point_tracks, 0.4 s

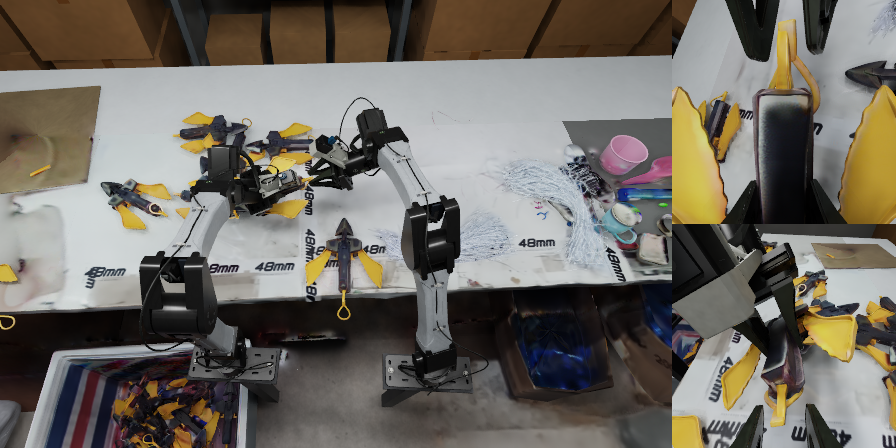R -56 -114 942, -91 28 29, -12 -88 47, 30. L -144 -86 968, 54 -11 84, 28 96 -6, 35. Camera 969, 1 -49 -87
0: (358.8, 161.5, 0.907)
1: (314.1, 186.0, 0.931)
2: (312.3, 169.2, 0.954)
10: (243.6, 191.5, 0.868)
11: (281.9, 200.1, 0.967)
12: (275.9, 179.3, 0.970)

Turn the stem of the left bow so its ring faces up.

0: (355.8, 163.5, 0.901)
1: (311.2, 188.2, 0.927)
2: (309.7, 171.4, 0.951)
10: (243.6, 191.5, 0.868)
11: (280.0, 193.4, 0.968)
12: (277.8, 185.9, 0.969)
